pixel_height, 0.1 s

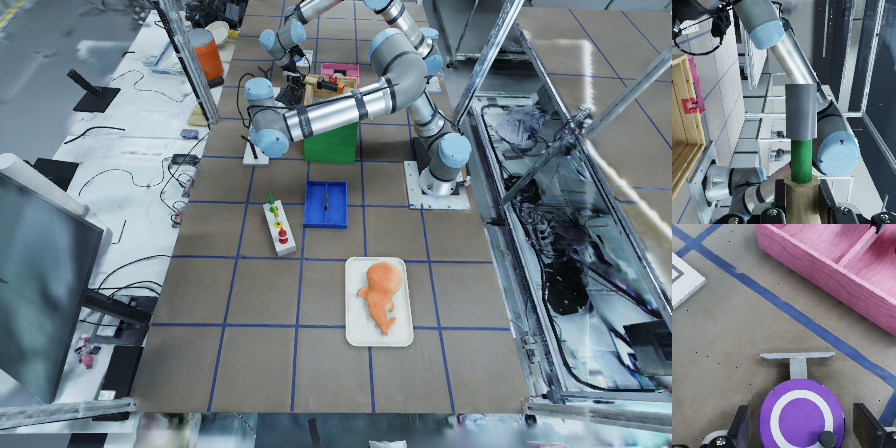R -156 998 1432, 40 85 33, 64 0 -77, 70. L -99 658 942, 35 2 94, 0 -100 2, 24. Camera 1014, 3 87 48, 100 -3 0

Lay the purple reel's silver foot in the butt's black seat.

R301080016500500500460 L302081356500500500476
